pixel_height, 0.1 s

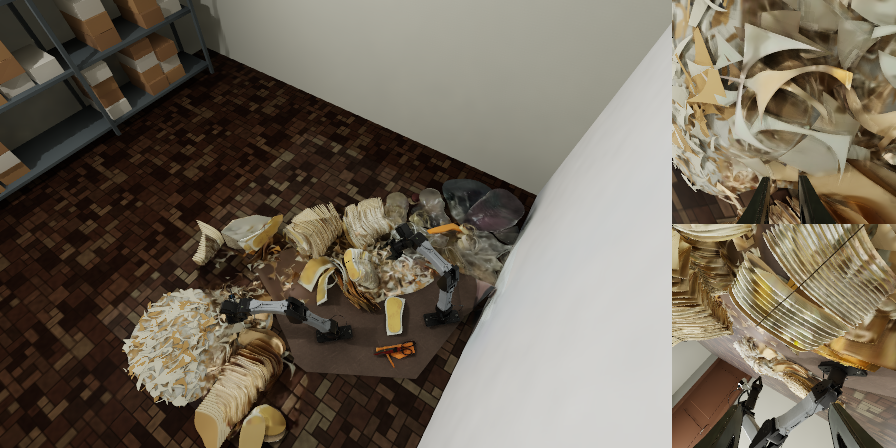R 266 1683 921, -69 72 -3, 55 51 -66, 61. L -544 1804 591, -45 89 5, 83 39 41, 22. Camera 1973, 0 83 55, 100 0 0

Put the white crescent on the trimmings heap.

R384254291500500500501 L233320171500500501501
